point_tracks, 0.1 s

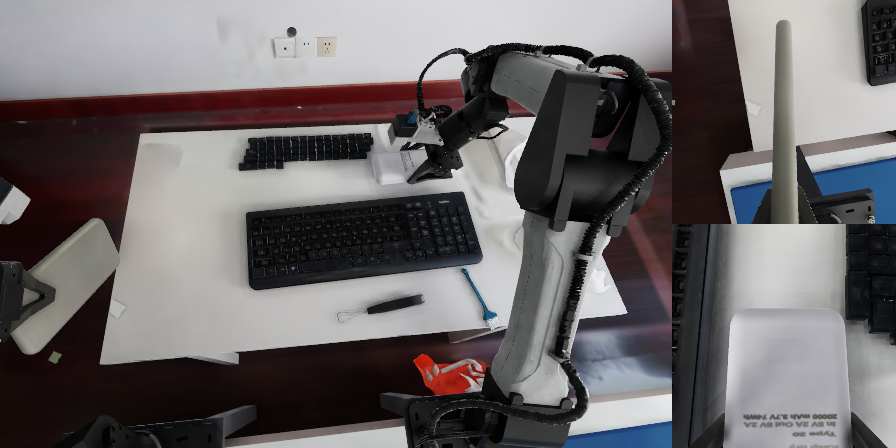R 145 -116 681, -60 41 69, -14 -90 42, 65. L -318 76 367, 5 14 99, 100 1 -5, 11. Camera 599, 4 -42 -91
0: (461.1, 128.4, 0.599)
1: (414.5, 183.3, 0.663)
2: (404.6, 147.4, 0.699)
10: (-114.2, 306.3, 0.248)
11: (50.7, 295.5, 0.366)
12: (22.9, 294.9, 0.368)

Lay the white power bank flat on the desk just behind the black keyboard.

0: (458.3, 133.3, 0.609)
1: (410.4, 178.5, 0.682)
2: (405.2, 160.1, 0.700)
10: (-114.6, 306.7, 0.248)
11: (45.5, 295.6, 0.367)
12: (27.5, 295.2, 0.368)
